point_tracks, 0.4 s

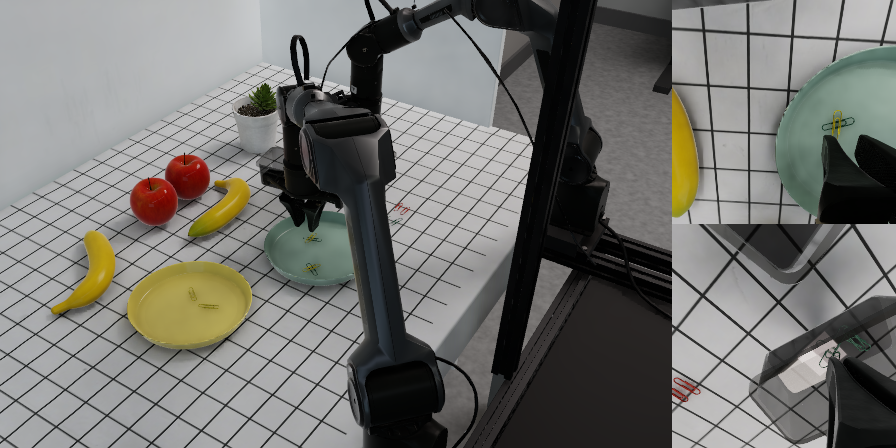R 49 -136 1431, -5 79 61, -19 -60 78, 6. L -48 -5 1242, 4 75 66, 87 29 -39, 20. Camera 776, 1 -81 -59
0: (365.9, 96.4, 1.358)
1: (362.8, 156.3, 1.421)
2: (359.9, 149.2, 1.441)
10: (302.0, 162.9, 1.163)
11: (317.6, 224.7, 1.234)
12: (296.9, 217.6, 1.250)

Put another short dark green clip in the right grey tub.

0: (366.6, 91.2, 1.352)
1: (363.6, 153.7, 1.409)
2: (359.1, 142.3, 1.440)
10: (304.4, 170.3, 1.174)
11: (320.0, 231.2, 1.245)
12: (299.2, 224.0, 1.261)
